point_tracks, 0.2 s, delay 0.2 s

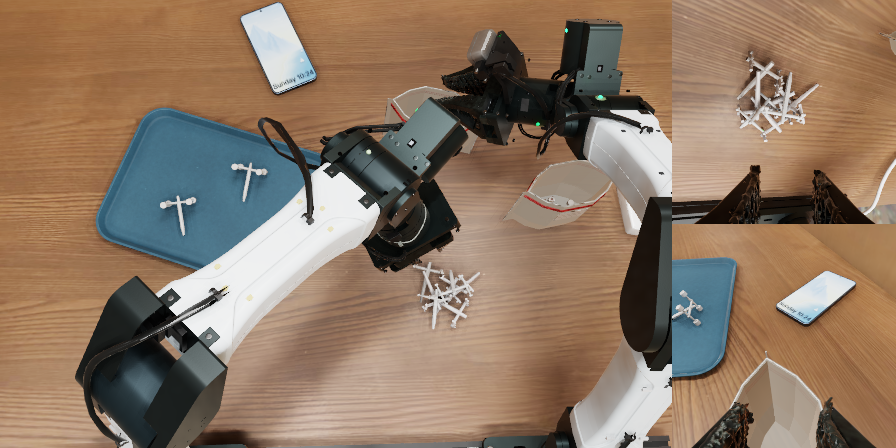R 145 -170 851, -84 -21 51, 40 -86 31, 28. L 108 29 784, 39 34 85, 85 -50 -19, 24. Camera 900, 0 -32 -95
0: (537.9, 104.6, 0.790)
1: (440.4, 108.7, 0.843)
2: (453.3, 79.5, 0.858)
10: (393.6, 212.8, 0.681)
11: (441.0, 239.3, 0.780)
12: (409.2, 257.1, 0.788)

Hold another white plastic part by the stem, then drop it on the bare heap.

0: (537.7, 105.9, 0.790)
1: (440.4, 110.0, 0.844)
2: (453.2, 81.1, 0.859)
10: (344.0, 204.4, 0.687)
11: (392.6, 219.8, 0.792)
12: (360.1, 232.4, 0.803)
